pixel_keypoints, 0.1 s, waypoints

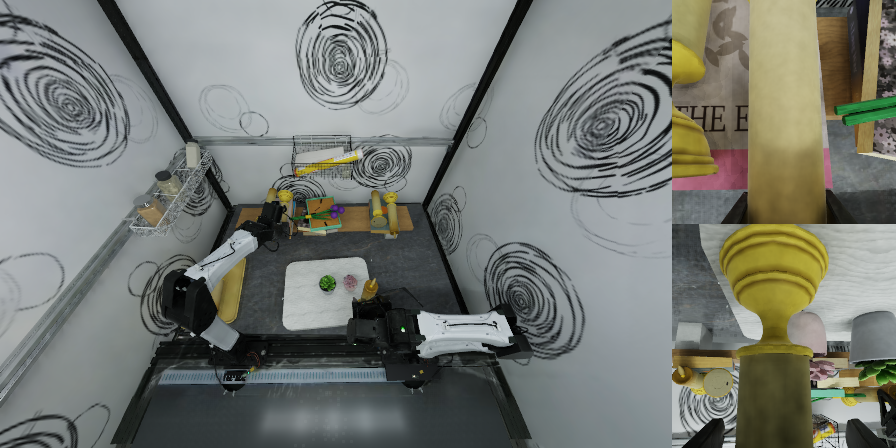R 100 252 694, -15 -18 97, -98 13 -13, 74. L -231 24 867, -3 -2 100, 100 -2 3, 40. Camera 885, 0 -63 -78

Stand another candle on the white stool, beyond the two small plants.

R545651476545611480518618479 L437511499450508499440509499
